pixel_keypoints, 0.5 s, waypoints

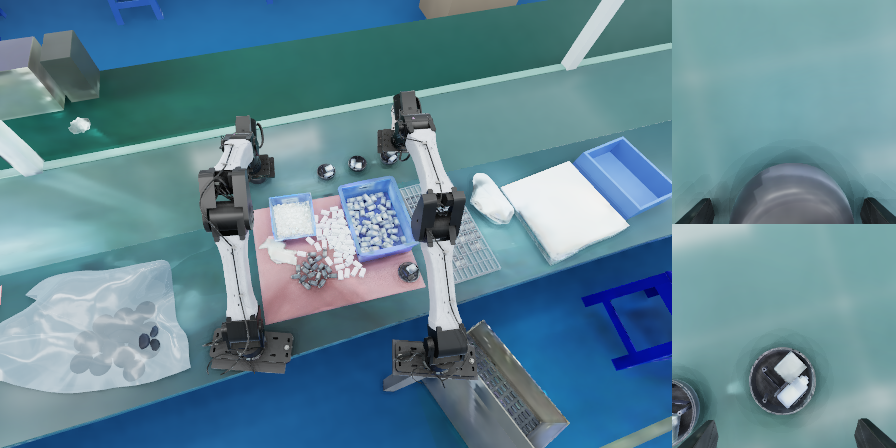R 182 -243 1110, -3 -2 100, 100 -1 3, 78. L -255 -157 1140, -7 18 98, 99 -8 8, 82. Camera 940, 2 -48 -88

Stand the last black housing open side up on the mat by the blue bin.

R565371497543384497571385498 L414403489432422489409425492
